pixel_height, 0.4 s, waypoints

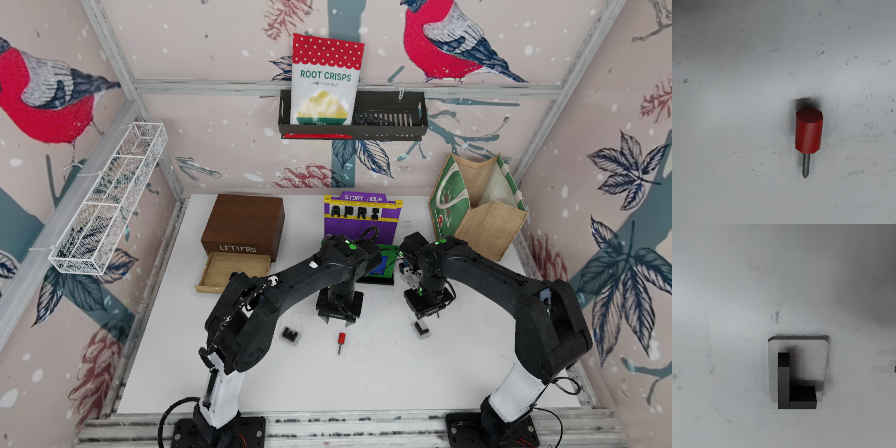R 242 836 385, 4 99 -10, 92 0 39, 22. L 23 815 357, -4 99 -15, 98 1 -19, 42. Camera 919, 2 78 63, 100 -2 0

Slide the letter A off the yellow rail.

R424316084497500499501 L329304132545497494501
